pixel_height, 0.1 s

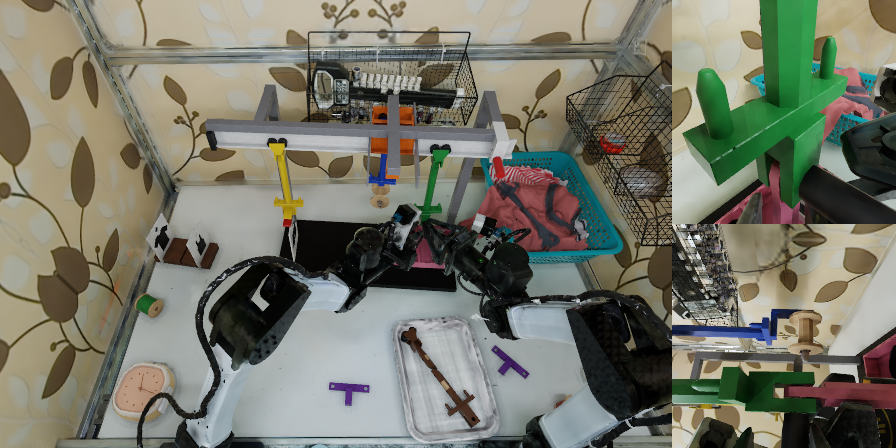R 187 671 522, -61 -3 79, -1 100 3, 30. L 172 709 550, 75 9 65, 65 0 -76, 23. Camera 881, -2 78 62, 100 2 0

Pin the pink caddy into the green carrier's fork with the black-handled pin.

R428232203497498499501 L417233156495499506506
